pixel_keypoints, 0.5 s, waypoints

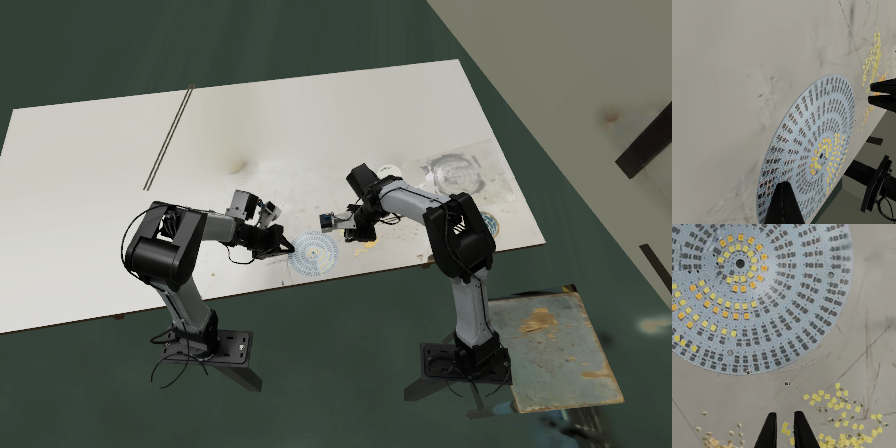R 34 37 1101, -38 49 78, -13 -87 48, 13. L -123 68 1085, 70 28 65, 71 -35 -61, 0. Camera 1000, 2 -48 -88

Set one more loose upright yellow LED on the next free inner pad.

R532487502513526504513514500 L418520500458535498452540502
